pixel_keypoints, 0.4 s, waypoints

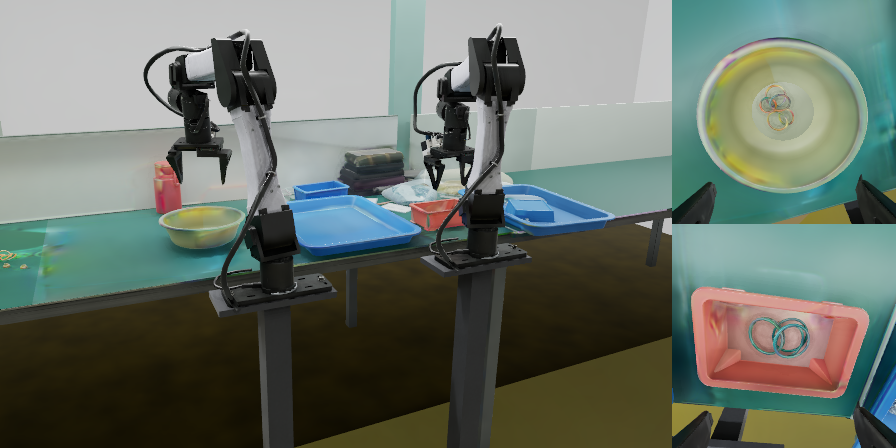R 289 -105 1465, -3 93 37, 86 -16 48, 90. L -309 -106 1331, 0 92 40, 100 0 0, 91. Camera 455, 0 -95 -30

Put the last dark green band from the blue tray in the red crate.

R618351500595425495631418498 L362356500392432500341432500
